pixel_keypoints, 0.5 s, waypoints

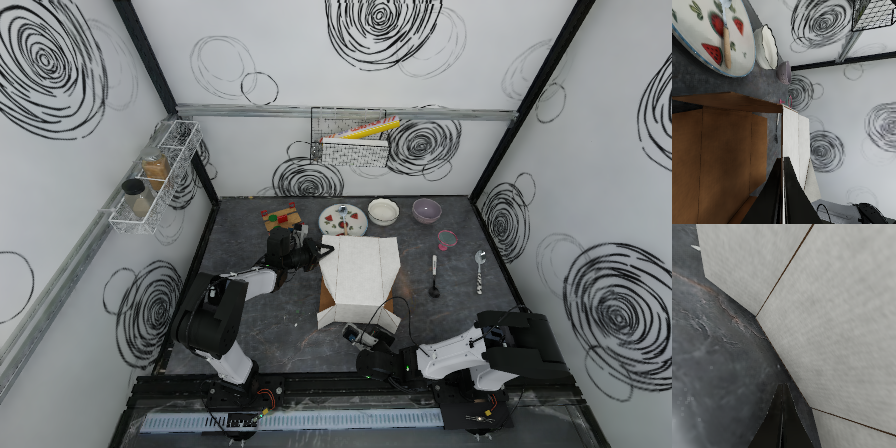R 81 323 837, -37 -22 90, 58 -82 3, 0. L -20 81 882, 84 -16 52, 32 -62 -72, 3. Camera 884, 2 -64 -77

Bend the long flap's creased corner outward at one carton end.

R548703484525666486529658486 L459550501494534508492538500
